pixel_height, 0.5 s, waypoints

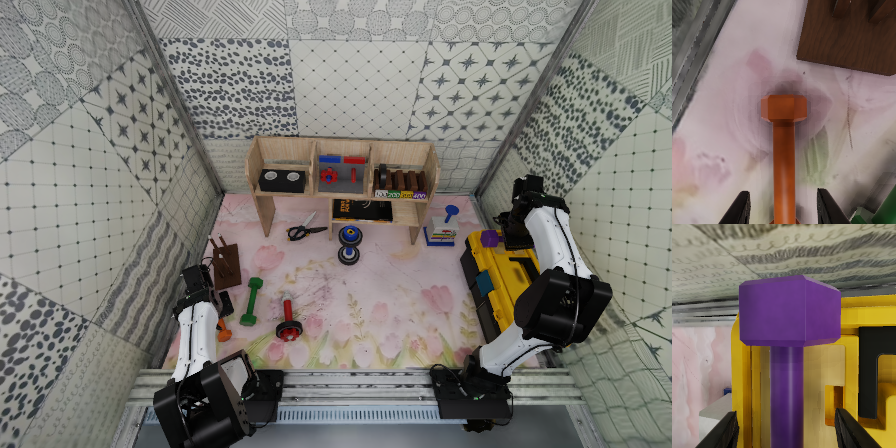R 539 666 481, 39 89 25, -2 27 -96, 62. L -353 809 307, -27 92 28, 87 11 49, 42. Camera 881, 1 78 62, 100 -1 0

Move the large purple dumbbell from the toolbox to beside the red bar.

R511239207499500499438 L216314066495498498501
